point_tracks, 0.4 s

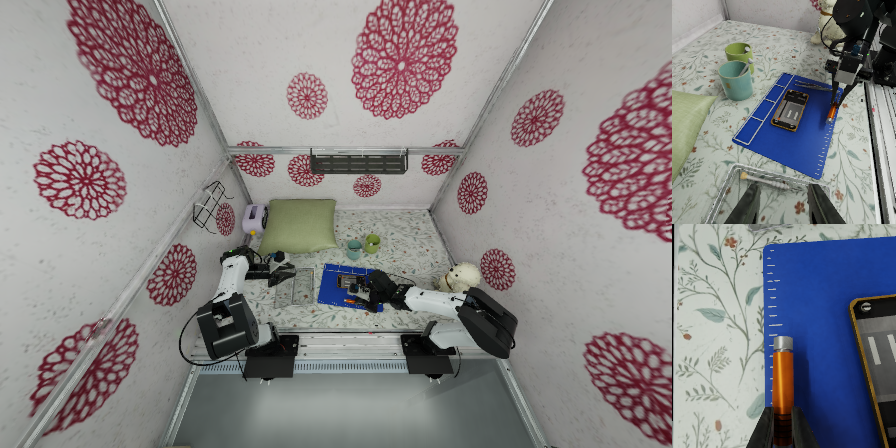R 92 339 822, -66 42 62, 18 -71 68, 13. L -173 186 745, 87 11 48, 26 72 -64, 34. Camera 887, 1 -66 -75
0: (379.0, 296.5, 0.748)
1: (356.6, 305.2, 0.811)
2: (357.4, 297.7, 0.833)
10: (260.2, 271.4, 0.687)
11: (293.2, 277.2, 0.727)
12: (291.7, 265.2, 0.762)

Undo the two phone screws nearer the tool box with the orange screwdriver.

0: (372.5, 281.7, 0.766)
1: (348.4, 292.0, 0.811)
2: (348.1, 287.6, 0.825)
10: (261.3, 271.6, 0.689)
11: (294.2, 277.3, 0.729)
12: (292.6, 265.4, 0.763)
